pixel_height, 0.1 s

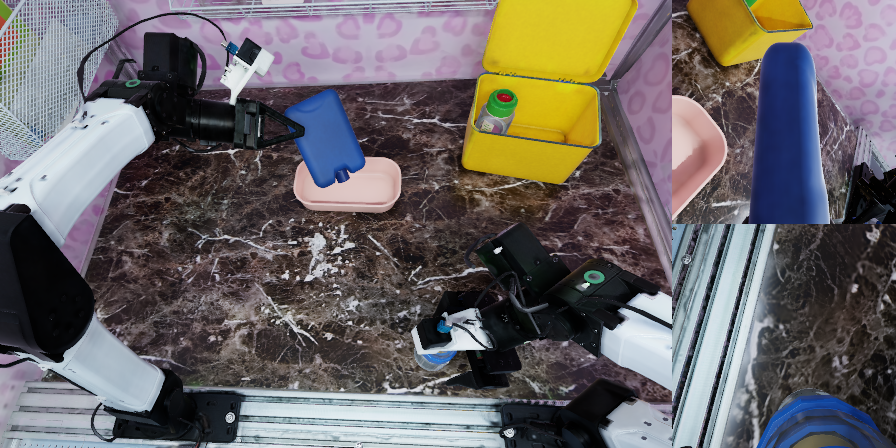R 111 602 99, -59 79 -15, -17 7 98, 81. L -100 450 394, 93 36 9, 34 -71 -62, 25. Camera 699, -7 88 46, 100 8 0

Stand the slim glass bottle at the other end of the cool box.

R444345095505501499501 L294131250500500500475
